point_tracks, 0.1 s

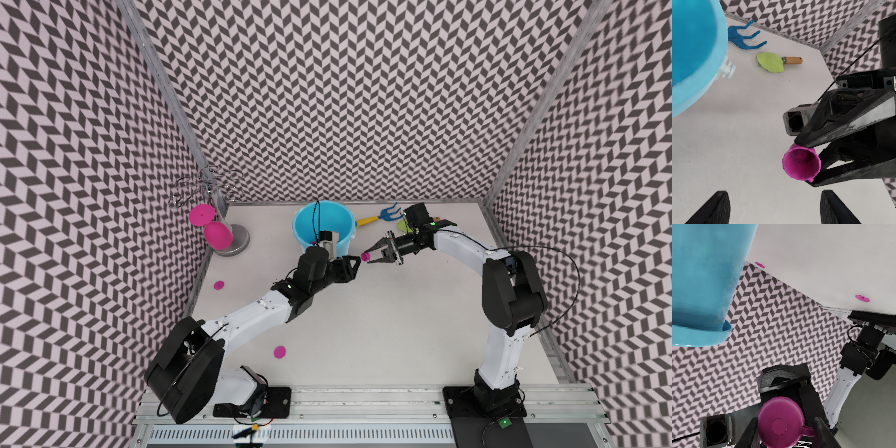R 101 98 826, -93 33 15, 29 93 -22, 30. L 43 109 807, 64 -25 73, 72 -14 -68, 52. Camera 887, -2 -64 -77
0: (408.1, 243.8, 0.807)
1: (366.8, 248.7, 0.831)
2: (372.2, 264.7, 0.820)
10: (323.1, 276.6, 0.720)
11: (360.1, 260.2, 0.783)
12: (341.8, 261.4, 0.831)

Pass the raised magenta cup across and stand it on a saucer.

0: (408.3, 245.3, 0.808)
1: (367.2, 251.2, 0.827)
2: (372.0, 265.3, 0.817)
10: (324.7, 281.6, 0.719)
11: (361.6, 259.6, 0.771)
12: (344.4, 261.7, 0.825)
